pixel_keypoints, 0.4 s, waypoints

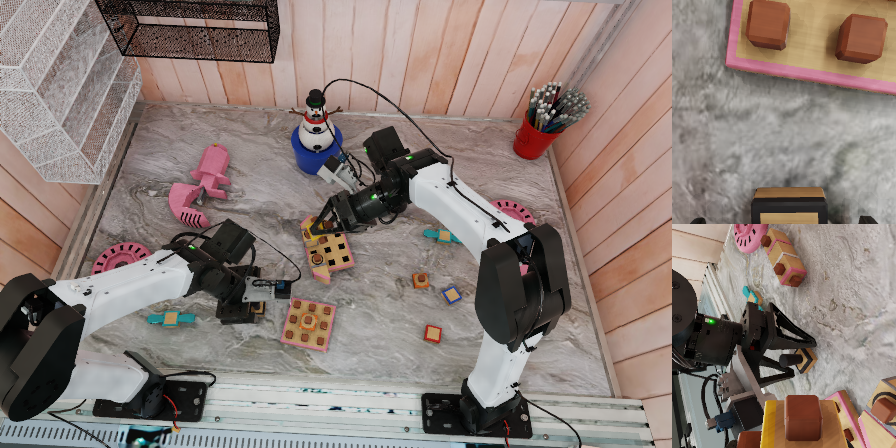R -26 9 781, -82 43 37, 43 4 90, 42. L -165 168 858, 33 46 82, -3 88 -48, 65. Camera 853, 2 -50 -86

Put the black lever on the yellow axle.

R540464500481507507493508493 L390593502419650502423596500
